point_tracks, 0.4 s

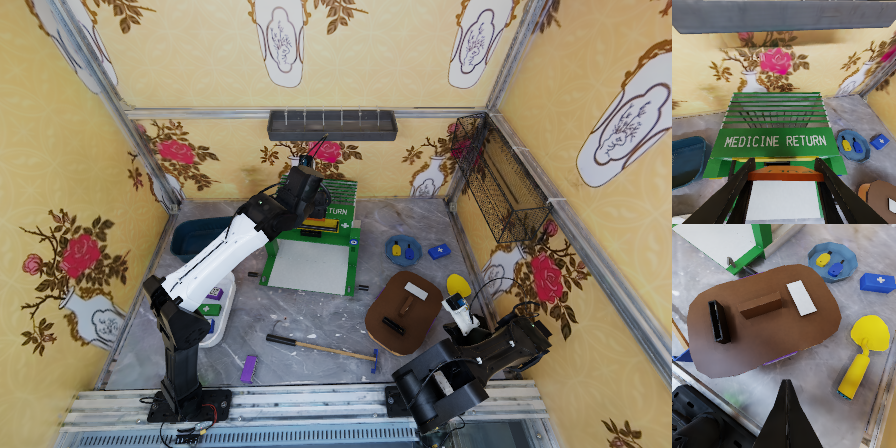R 300 280 778, -36 5 93, 84 -41 35, 0. L -67 -73 786, 14 -29 95, 99 12 -11, 60. Camera 895, 1 -64 -77
0: (485.5, 343.3, 0.666)
1: (445.4, 330.4, 0.775)
2: (450.7, 326.4, 0.782)
10: (299.7, 207.4, 0.672)
11: (325.8, 198.6, 0.781)
12: (297.0, 195.3, 0.790)

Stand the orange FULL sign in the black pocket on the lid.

10: (319.8, 235.4, 0.634)
11: (346.1, 225.9, 0.741)
12: (320.4, 219.7, 0.754)
